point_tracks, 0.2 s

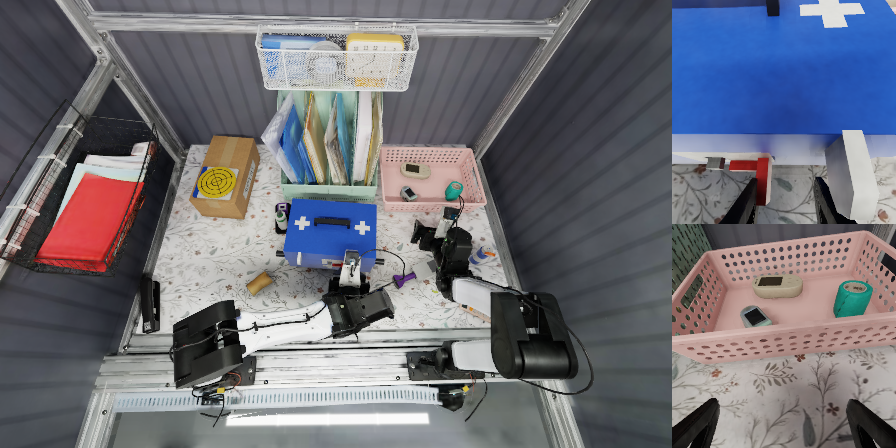R 298 4 869, 2 -60 80, 99 13 7, 92. L 33 134 779, 2 -45 89, 100 7 1, 41. Camera 850, 1 -46 -89
0: (442.7, 251.4, 0.772)
1: (414.4, 223.0, 0.865)
2: (449.1, 227.6, 0.872)
10: (348.8, 302.2, 0.672)
11: (358.7, 272.8, 0.779)
12: (337.1, 271.3, 0.778)

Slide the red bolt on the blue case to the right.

10: (348.7, 302.8, 0.669)
11: (359.0, 273.3, 0.777)
12: (337.6, 271.8, 0.777)
